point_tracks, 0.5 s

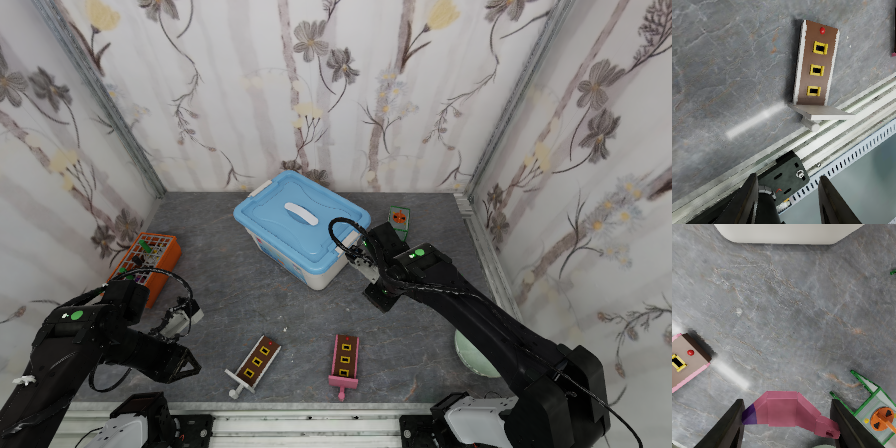R 111 157 713, -6 35 94, 66 -69 30, 60. L -309 295 620, 40 57 72, 85 6 -53, 44. Camera 803, 1 -63 -77
0: (394.1, 281.1, 0.601)
1: (371.6, 302.3, 0.701)
2: (392.2, 277.1, 0.725)
10: (137.4, 350.1, 0.534)
11: (197.2, 370.5, 0.603)
12: (179.2, 360.8, 0.637)

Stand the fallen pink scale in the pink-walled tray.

0: (367.7, 294.3, 0.580)
1: (337.0, 292.3, 0.689)
2: (364.9, 276.2, 0.705)
10: (116.5, 335.8, 0.529)
11: (191.7, 339.9, 0.587)
12: (180.1, 335.2, 0.631)
